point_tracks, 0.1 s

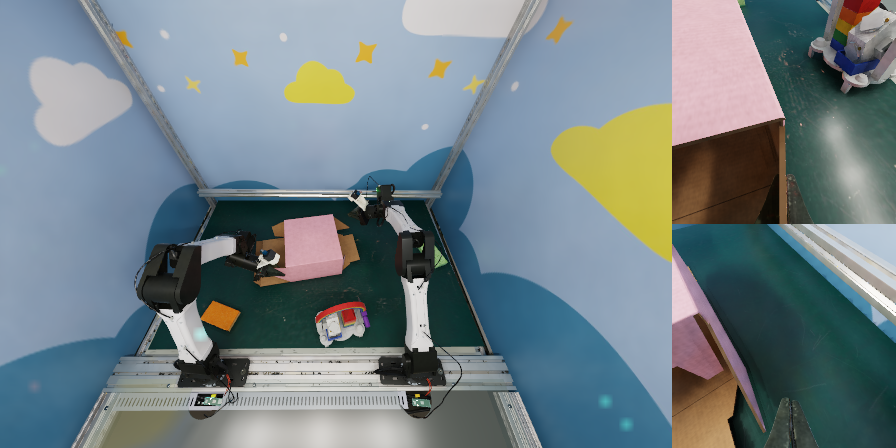R 68 -44 955, -79 7 61, 41 -68 61, 0. L -203 187 789, 88 40 27, -13 74 -66, 3. Camera 800, 2 -63 -78
0: (374.3, 211.6, 0.881)
1: (349.9, 215.8, 0.949)
2: (351.5, 212.9, 0.961)
10: (251.2, 262.3, 0.756)
11: (281.5, 276.0, 0.781)
12: (283.3, 270.6, 0.796)

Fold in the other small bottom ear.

0: (372.7, 212.2, 0.886)
1: (348.5, 216.1, 0.952)
2: (350.1, 213.2, 0.964)
10: (251.1, 262.3, 0.756)
11: (281.6, 275.6, 0.782)
12: (283.2, 270.9, 0.795)
